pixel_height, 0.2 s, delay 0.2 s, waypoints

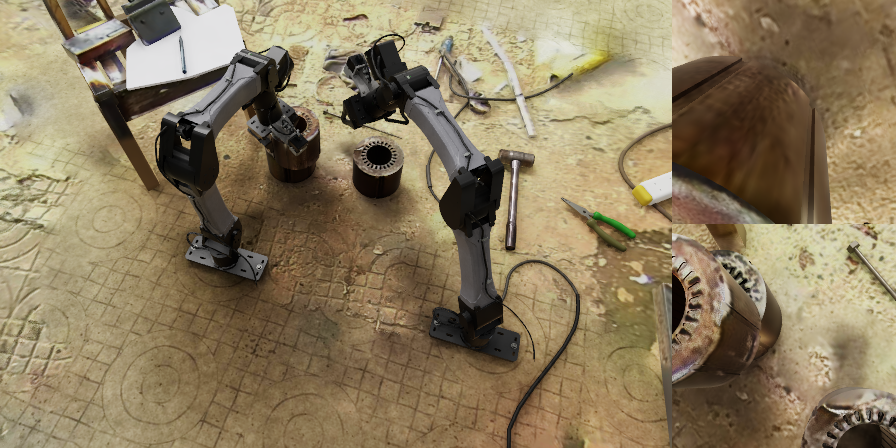R 44 879 829, -44 79 42, 83 17 54, 58. L -140 955 815, 14 99 4, -72 13 -68, 61. Camera 1135, 0 86 52, 100 0 0

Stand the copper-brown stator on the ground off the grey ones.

R333108250507505508499 L282141180498501495501
